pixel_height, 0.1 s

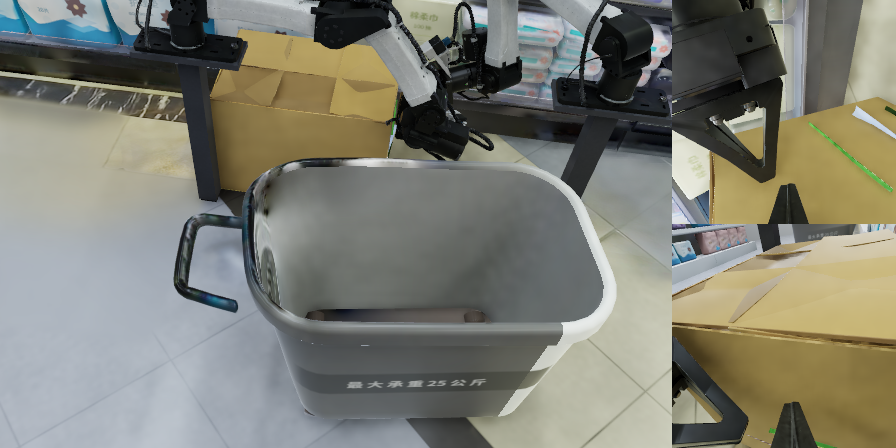R 209 969 1218, -96 18 -21, -19 15 97, 0. L 211 974 1175, 4 37 93, -8 93 -36, 0. Camera 1203, 3 76 64, 100 -4 0

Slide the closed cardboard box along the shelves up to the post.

R410091226497509496500 L413104228500502500500
